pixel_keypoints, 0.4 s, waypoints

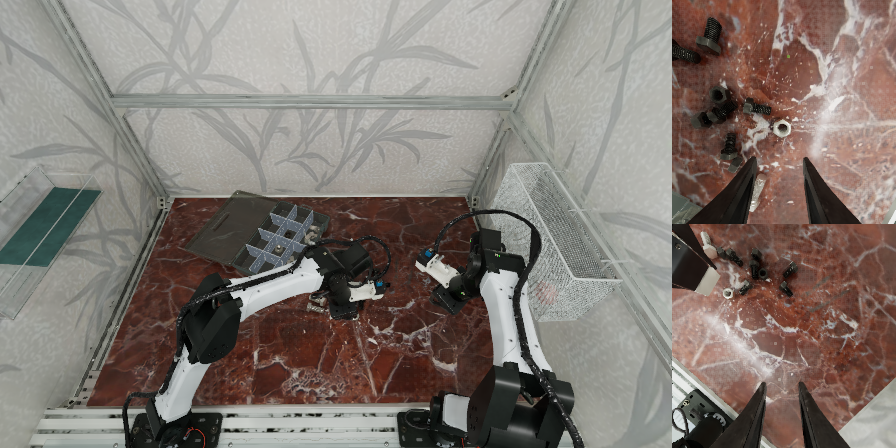R 248 178 805, -26 39 88, 72 -53 45, 31. L 31 228 884, 25 58 77, 18 76 -63, 44. Camera 888, 0 -64 -77

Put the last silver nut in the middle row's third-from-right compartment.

R631592500594618500606598500 L503599514517646508512609514
